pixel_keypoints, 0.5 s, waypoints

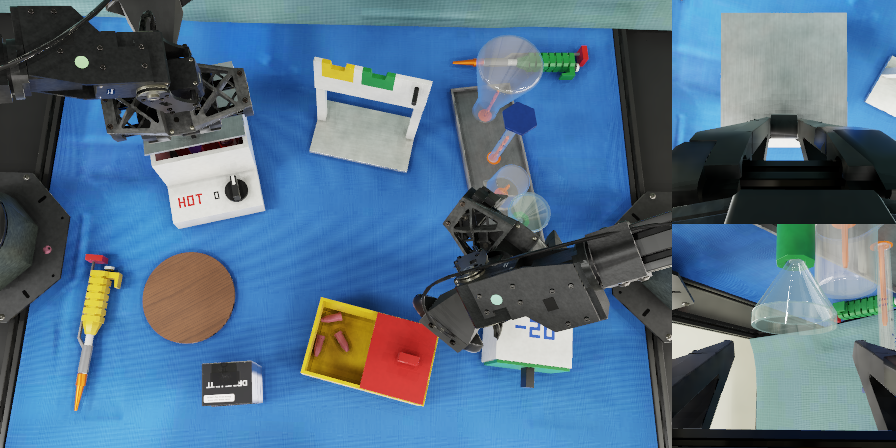R 227 -2 731, 45 -33 83, -77 -62 17, 65. L -176 -120 721, -6 6 100, 98 -21 7, 22. Camera 819, 1 -27 -96

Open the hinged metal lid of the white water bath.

R666553501716532501656465501 L299140430345222439318229440
